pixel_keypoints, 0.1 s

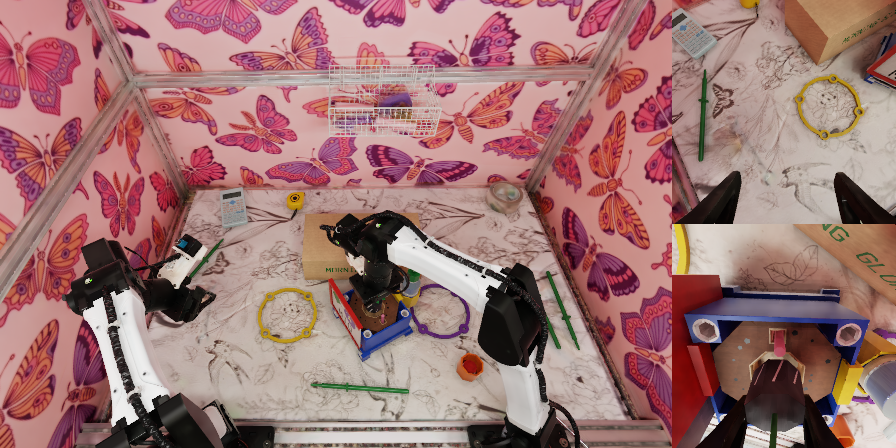R 88 171 840, 2 64 77, 87 -39 30, 40. L -283 134 751, 35 7 93, 85 40 -35, 68. Camera 880, -1 -64 -77

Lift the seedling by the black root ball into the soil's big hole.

R542574510528622511547606509 L315607500379612500349582500
